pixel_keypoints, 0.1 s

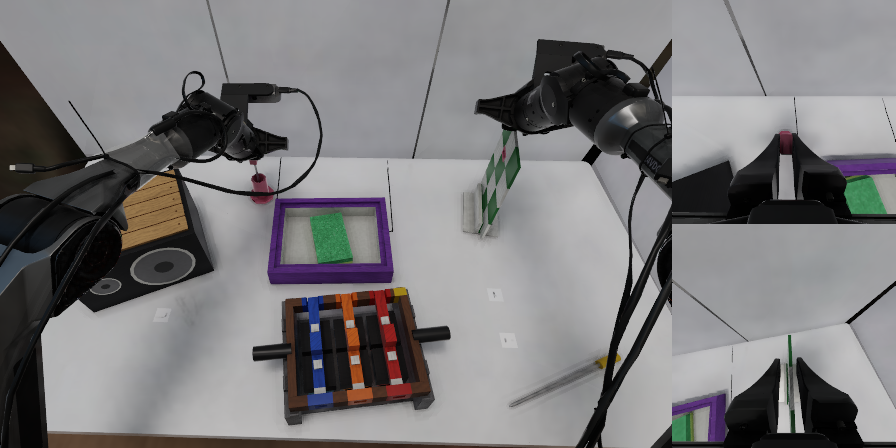R 308 -178 646, 15 -12 98, 98 16 -13, 21. L -165 -144 744, 3 0 100, 100 2 -3, 13. Camera 637, 0 -61 -79

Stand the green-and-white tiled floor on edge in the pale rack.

R707324500666342501695346500 L401378520423398517413397516
